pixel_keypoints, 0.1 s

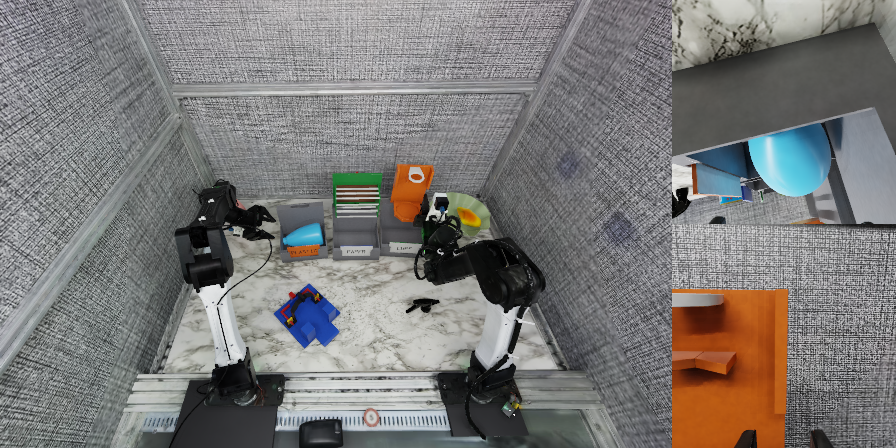R 300 -82 885, 8 -91 41, 100 5 -7, 25. L -225 17 970, 67 31 67, -3 -89 45, 60. Camera 856, -2 -66 -75

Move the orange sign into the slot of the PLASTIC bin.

R595506508584455508602456507 L405491500437490502435525498
